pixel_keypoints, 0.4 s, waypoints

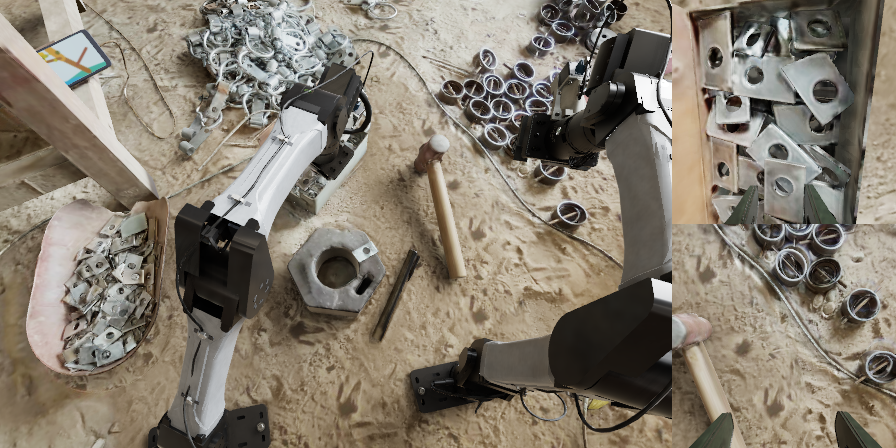R 339 -126 596, 8 -4 100, 98 17 -8, 63. L -29 -126 724, -5 10 99, 80 60 -2, 31. Camera 682, 0 -41 -91

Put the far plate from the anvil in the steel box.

R740368501671384501724395500 L487365449500413456475385459
